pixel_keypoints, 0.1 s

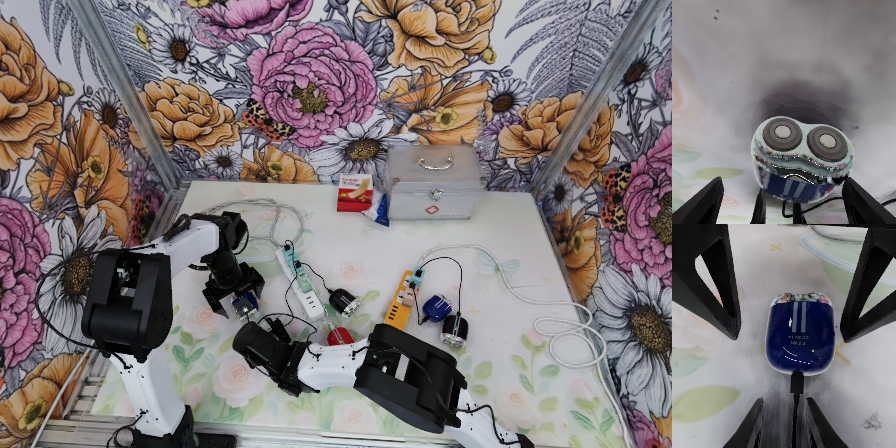R -193 245 849, -49 -15 86, 79 -49 36, 31. L -227 193 867, 13 76 63, 80 -46 39, 81. Camera 836, -1 -62 -78

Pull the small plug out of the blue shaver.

R435679522410652520427637517 L396576519428608517393638524
